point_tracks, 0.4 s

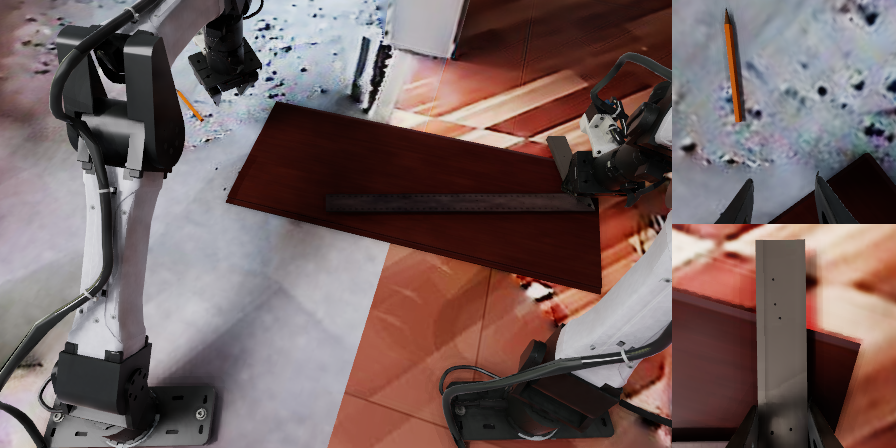R 407 -65 754, -1 14 99, 100 0 1, 33. L -193 -231 797, -18 32 93, 82 -47 32, 42. Camera 617, 1 -54 -84
0: (624.1, 166.6, 0.635)
1: (562.2, 185.5, 0.754)
2: (593.4, 185.4, 0.754)
10: (224.1, 47.7, 0.686)
11: (243.2, 87.7, 0.807)
12: (211.8, 100.7, 0.787)

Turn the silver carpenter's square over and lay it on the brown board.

0: (624.1, 167.1, 0.635)
1: (555.1, 186.3, 0.754)
2: (600.3, 186.3, 0.755)
10: (203.8, 47.1, 0.699)
11: (222.5, 84.6, 0.821)
12: (193.9, 96.9, 0.802)
